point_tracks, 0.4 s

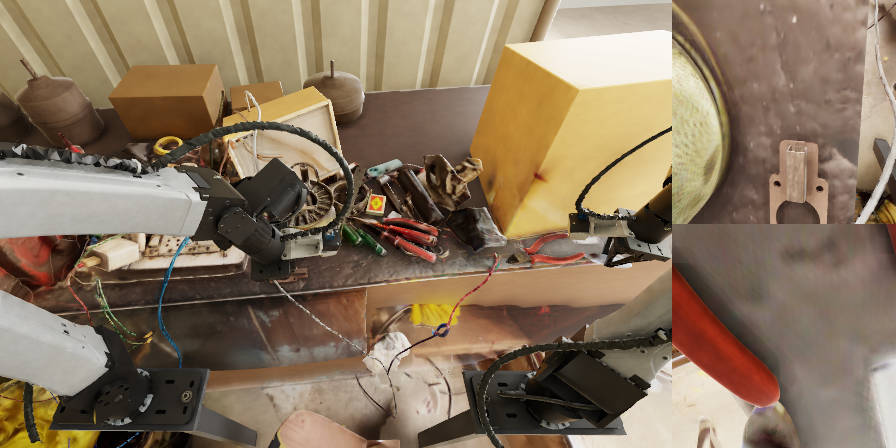R 547 67 627, 1 62 78, 32 -74 59, 22. L -87 72 584, 22 39 89, 10 90 -42, 24. Camera 552, -1 -62 -79
0: (658.0, 219.5, 0.533)
1: (612.4, 266.5, 0.614)
2: (608.2, 249.4, 0.639)
10: (261.0, 240.5, 0.477)
11: (289.6, 274.1, 0.575)
12: (288.8, 251.5, 0.593)

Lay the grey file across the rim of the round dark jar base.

0: (657.9, 214.8, 0.536)
1: (612.1, 260.3, 0.620)
2: (608.8, 247.0, 0.640)
10: (261.0, 240.5, 0.477)
11: (289.7, 273.9, 0.575)
12: (288.8, 251.6, 0.593)
